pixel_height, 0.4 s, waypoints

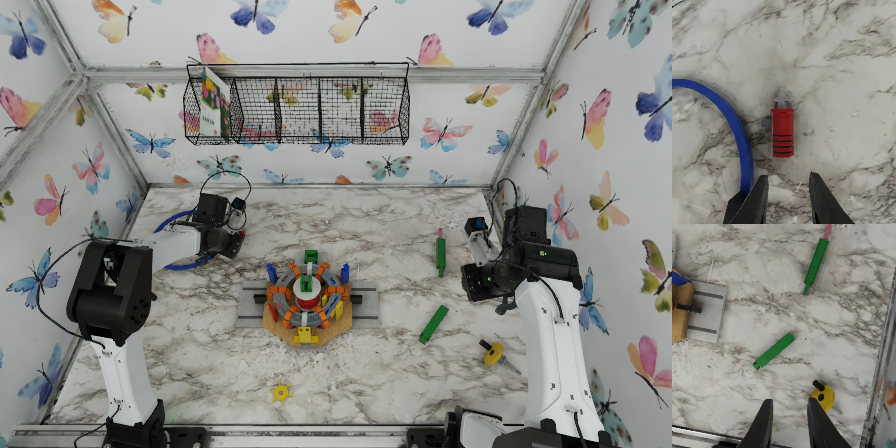R 274 651 376, -7 91 41, 98 0 18, 28. L -287 829 608, 4 84 55, 91 19 -36, 31. Camera 883, 0 78 63, 100 0 0

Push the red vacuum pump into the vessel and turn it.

R473283232500500500501 L233243030498499494499
